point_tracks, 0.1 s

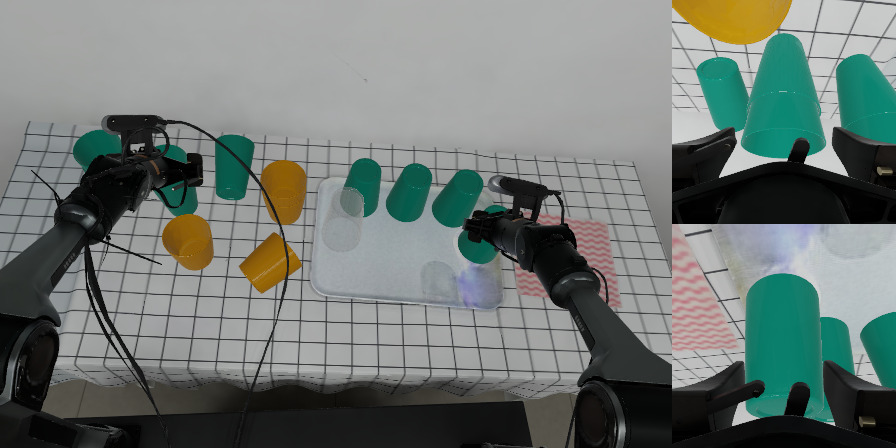R 290 7 833, 5 -10 99, -98 -21 3, 65. L -301 -101 801, -9 -22 97, -100 1 -9, 99. Camera 838, 8 -45 -89
0: (517.8, 236.2, 0.714)
1: (517.8, 232.8, 0.832)
2: (472.1, 222.9, 0.834)
10: (142.1, 174.2, 0.684)
11: (129.1, 166.3, 0.796)
12: (199.0, 166.1, 0.806)

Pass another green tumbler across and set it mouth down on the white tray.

0: (512.5, 239.4, 0.730)
1: (502.4, 232.9, 0.849)
2: (479.2, 227.8, 0.850)
10: (144.0, 176.6, 0.695)
11: (130.7, 168.2, 0.807)
12: (200.1, 167.6, 0.817)
